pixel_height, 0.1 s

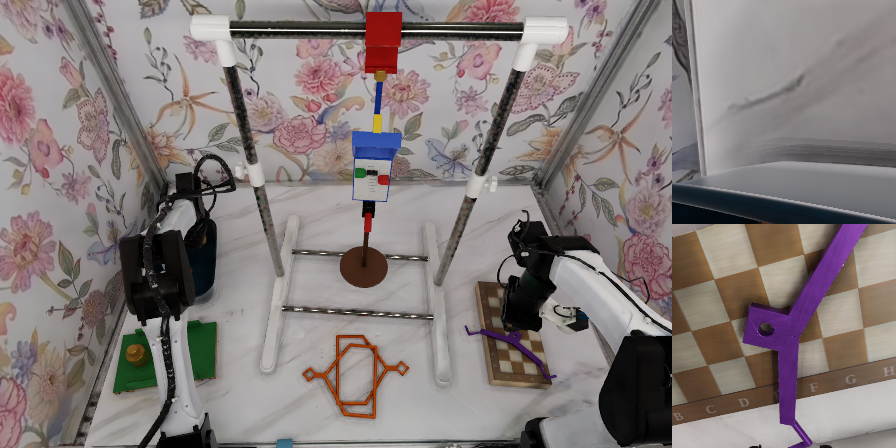R 356 778 377, 0 100 -1, -35 0 -94, 25. L -420 853 645, -49 84 24, 86 51 1, 27. Camera 887, 0 77 64, 100 0 0

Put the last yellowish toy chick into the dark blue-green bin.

R510322109500500500501 L178240036501500500490
